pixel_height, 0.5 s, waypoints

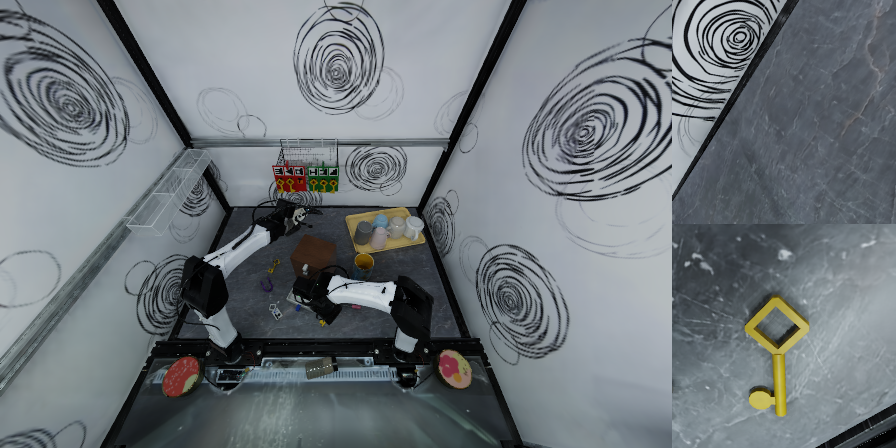R -32 808 235, -1 100 0, 78 0 -63, 46. L -194 681 593, -1 65 76, 54 64 -54, 46. Camera 892, 1 77 64, 100 -1 0

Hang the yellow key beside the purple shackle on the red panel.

R326314083500500500500 L281236155453502502501
